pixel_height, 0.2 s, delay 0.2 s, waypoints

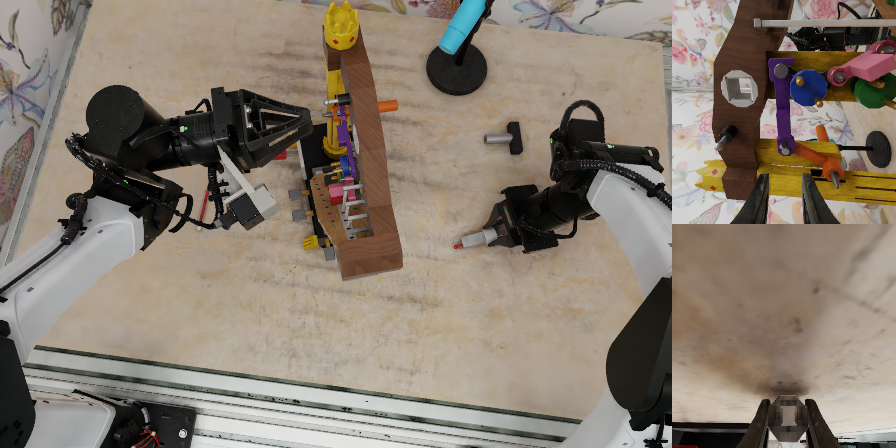R 256 747 175, -40 91 -11, 25 0 -97, 24. L -43 485 248, 99 -4 16, 4 100 0, 23. Camera 764, -1 97 25, 100 1 0

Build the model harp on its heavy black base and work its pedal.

R493212087521500502476 L301122280500499500499
